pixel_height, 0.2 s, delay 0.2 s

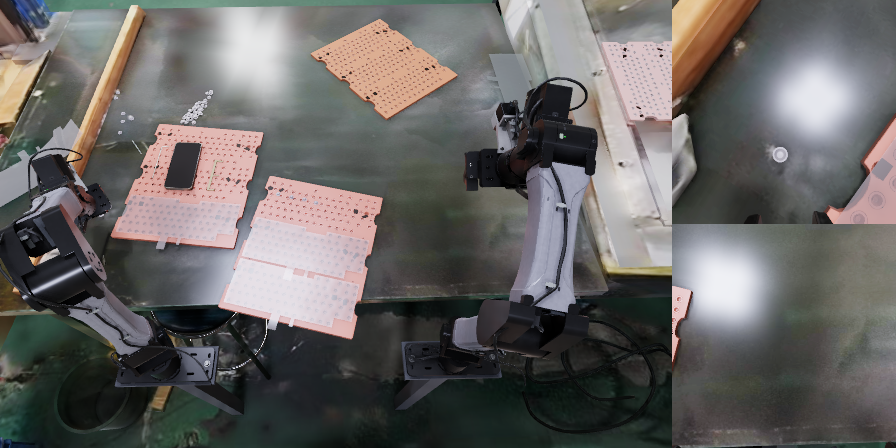R 302 626 475, 0 88 47, 100 0 1, 92. L -593 850 546, -31 82 48, 84 0 55, 25. Camera 932, 1 86 51, 100 -1 0

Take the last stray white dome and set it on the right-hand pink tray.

R492176307500500500500 L097214060494498497501
